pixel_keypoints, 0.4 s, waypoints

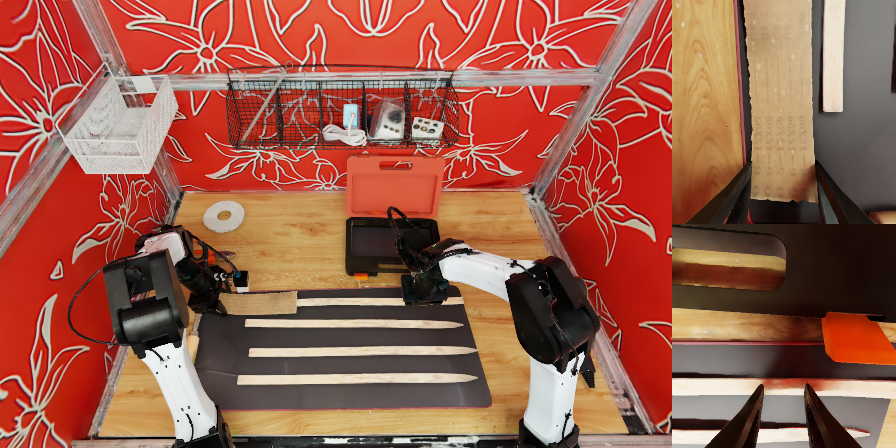R 207 191 956, 3 50 86, 100 -2 -2, 38. L -281 198 957, 38 61 70, 1 75 -66, 58. Camera 875, -1 -65 -76

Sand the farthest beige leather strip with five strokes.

R590591507571617507591616506 L357581501384635504389603494
